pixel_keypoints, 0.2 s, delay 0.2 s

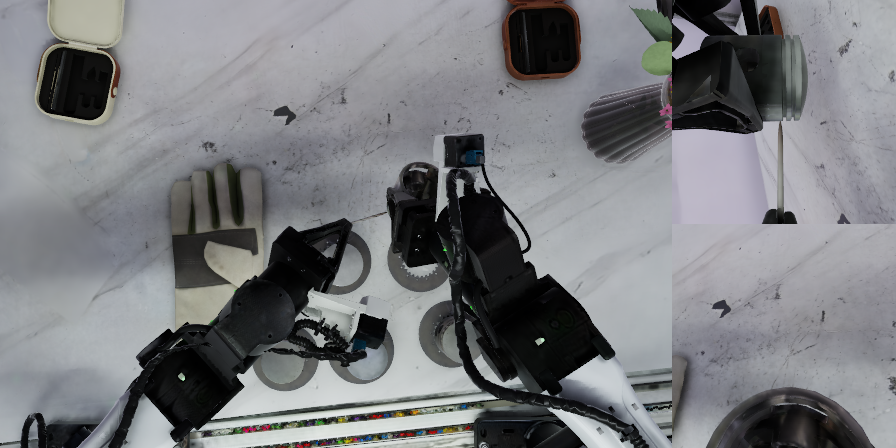R 98 -36 700, -32 -56 76, 95 -14 29, 59. L 5 8 682, 61 -62 50, -19 50 84, 2. Camera 865, 2 -5 -100

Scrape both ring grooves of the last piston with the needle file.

R631545495568455503597449486 L436615504502514503505503509
